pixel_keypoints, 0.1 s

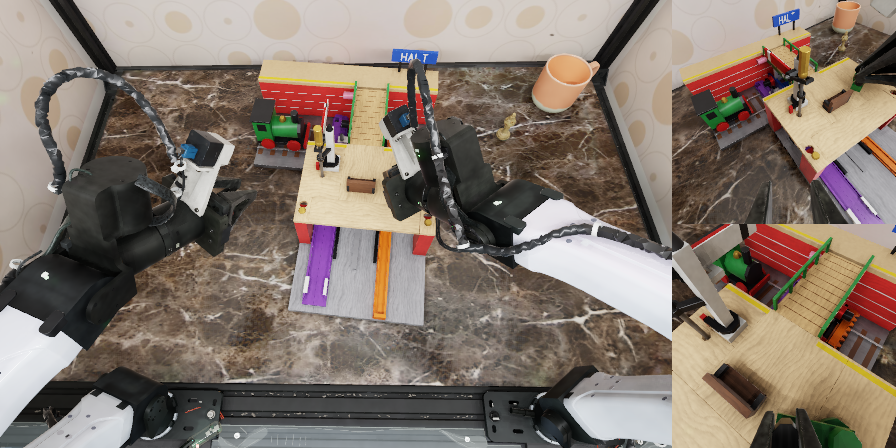R 92 -79 642, -34 -30 89, 87 -46 18, 15. L -134 -45 561, 55 -42 73, 78 56 -27, 26. Camera 702, -3 -43 -90

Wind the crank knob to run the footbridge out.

R600455500552438504568425502 L332506500418466499392437501
